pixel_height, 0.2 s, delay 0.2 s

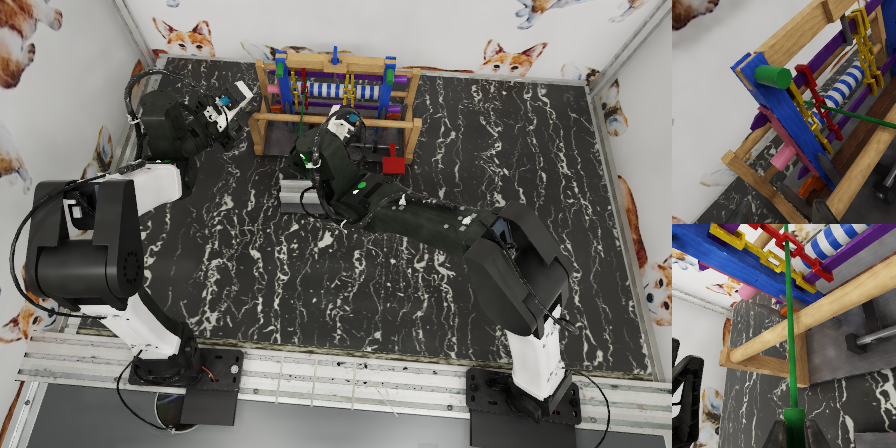R -65 657 457, -40 45 80, 70 71 -5, 11. L -169 622 529, 61 20 76, 62 47 -63, 33. Camera 801, 1 92 40, 100 -1 0

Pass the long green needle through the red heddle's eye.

R302139142500499499489 L247103179500500500501
